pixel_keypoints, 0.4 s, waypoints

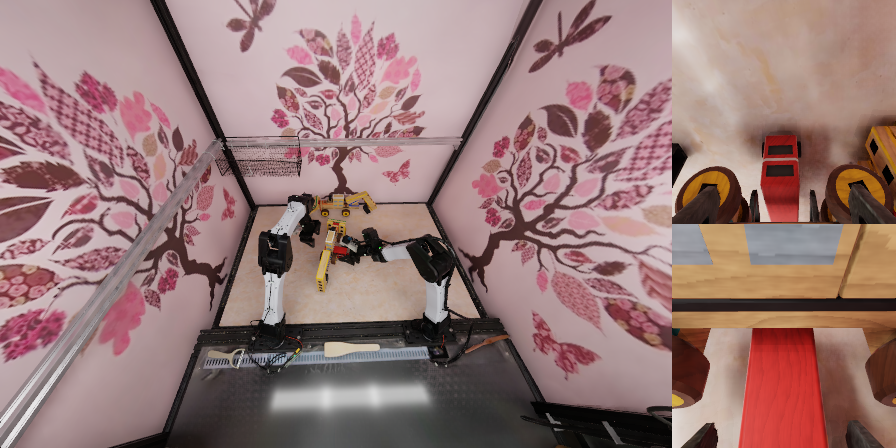R 33 146 956, -84 18 51, 21 -75 62, 72. L -105 76 929, 24 67 70, 26 -74 62, 72. Camera 871, 0 -64 -77

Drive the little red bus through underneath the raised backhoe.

R528539501506549514507537487 L471498500
